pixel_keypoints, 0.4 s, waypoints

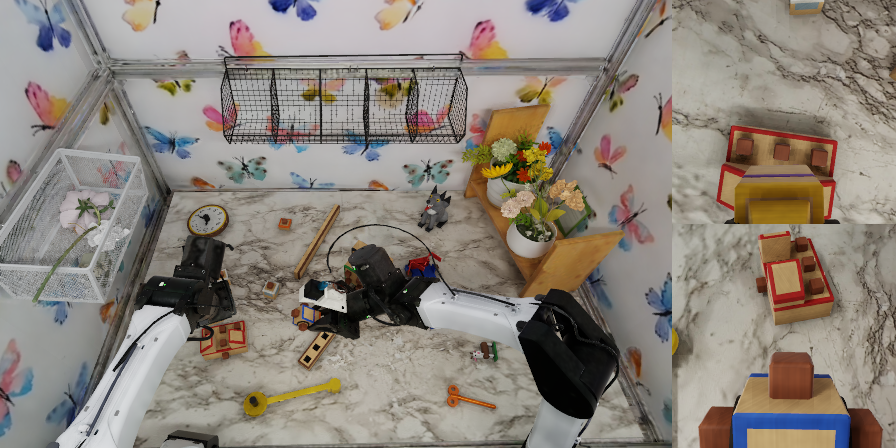R -45 196 807, -82 37 44, 0 -76 65, 31. L -247 165 781, -16 25 95, 93 -27 23, 31. Camera 867, 0 -65 -76

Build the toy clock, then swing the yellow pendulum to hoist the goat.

R528619500478656506479632494 L361654498385646497367651506
